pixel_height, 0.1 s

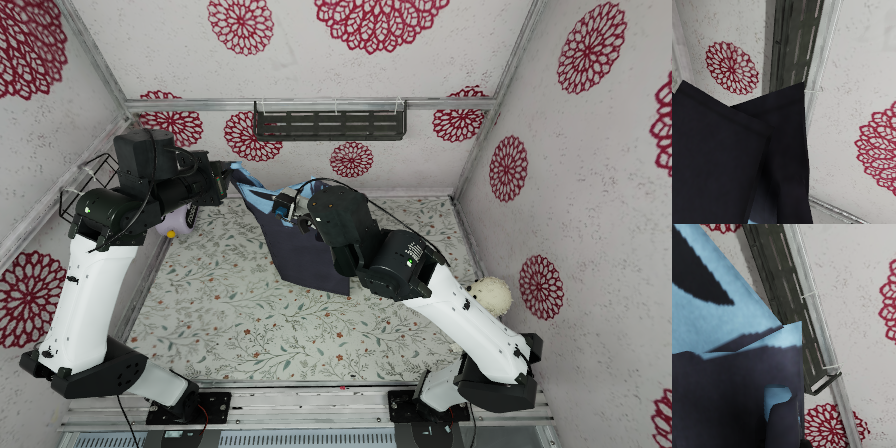R -4 385 407, -16 23 96, 30 -92 27, 12. L -224 382 484, 32 35 88, -11 -91 40, 11. Camera 875, 0 76 65, 100 0 0

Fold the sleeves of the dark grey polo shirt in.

R334194490500500500488 L228167493500500500489
